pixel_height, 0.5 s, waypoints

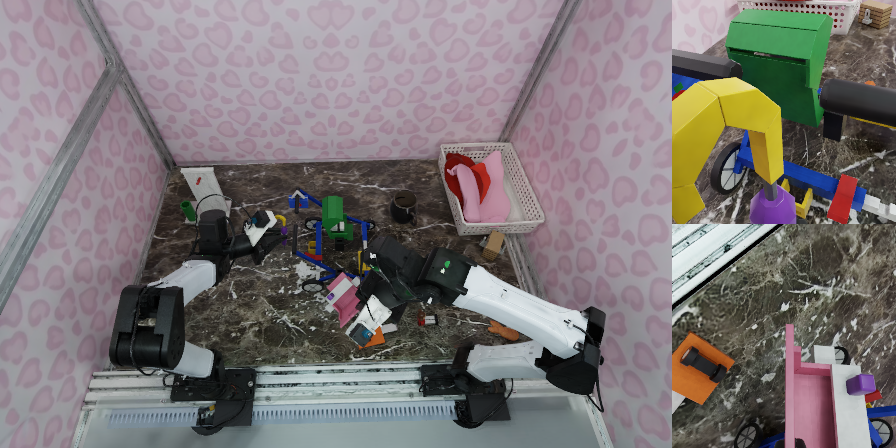R 54 756 291, -50 86 6, -72 -46 52, 4. L -146 825 516, 83 30 47, 47 7 -88, 15. Camera 986, 0 83 55, 100 0 0

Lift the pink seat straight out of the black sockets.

R361312223493495499496 L281231165501499500485
